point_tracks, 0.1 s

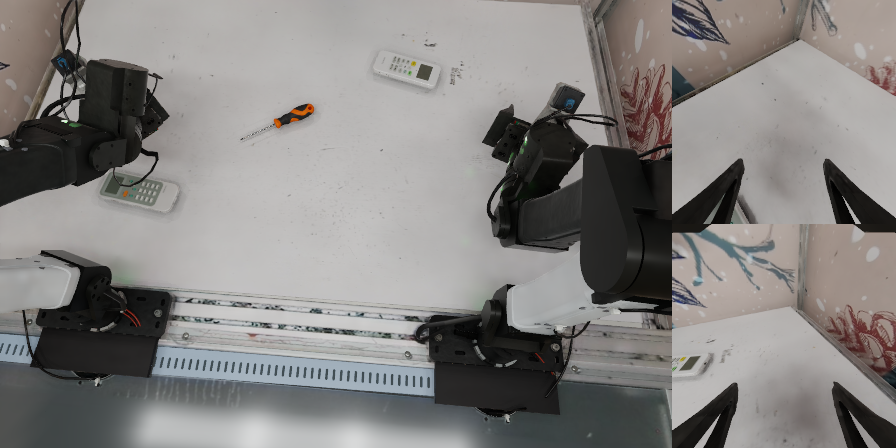R 336 -170 725, 39 -71 58, 91 40 -12, 93. L -355 -186 726, -36 -43 83, 81 -58 6, 79. Camera 700, 0 -39 -92
0: (527.8, 167.8, 0.655)
1: (504.9, 109.4, 0.732)
2: (570.4, 134.5, 0.718)
10: (120.0, 130.6, 0.627)
11: (148.1, 95.8, 0.729)
12: (98.4, 129.3, 0.723)

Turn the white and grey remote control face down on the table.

10: (116.3, 133.4, 0.617)
11: (144.4, 111.2, 0.731)
12: (100.3, 151.6, 0.720)
